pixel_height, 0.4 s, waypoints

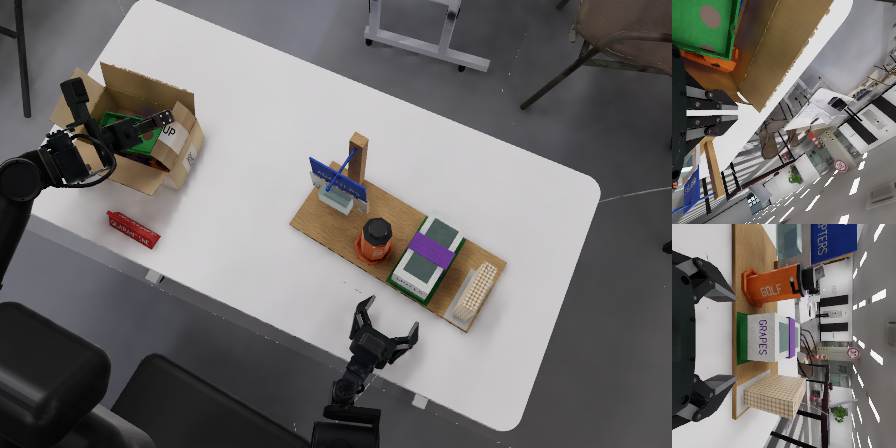R 122 1294 236, 51 27 82, 85 0 -53, 93. L -340 1159 595, 70 40 59, 63 -74 -25, 7. Camera 1340, 0 95 31, 100 0 0

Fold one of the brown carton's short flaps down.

R396309045500499500501 L171123165501500499499
